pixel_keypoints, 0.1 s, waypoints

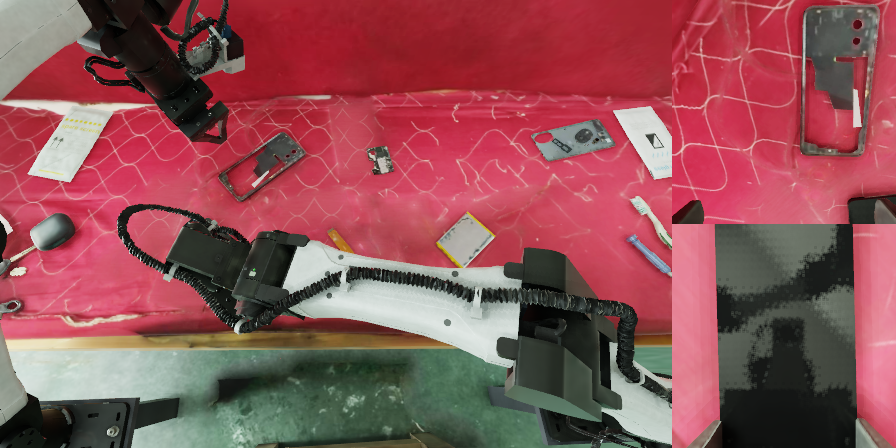R -152 85 552, -35 10 93, 65 -69 32, 69. L -214 -169 534, 11 25 96, 68 69 -25, 93. Camera 554, 1 -41 -91

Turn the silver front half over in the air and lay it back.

R419583502395605507430553500 L315264491386379489343313495
